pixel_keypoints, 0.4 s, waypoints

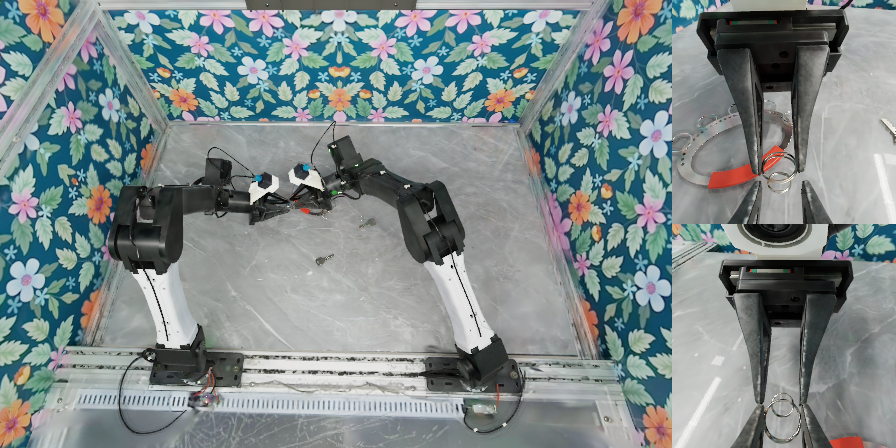R -109 -58 969, -90 37 25, -20 -84 50, 23. L -137 -48 973, 92 7 39, 15 85 -50, 26. Camera 879, -2 -49 -87

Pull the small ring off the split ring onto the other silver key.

R499440500460475502458459498 L401464496449483494448457498
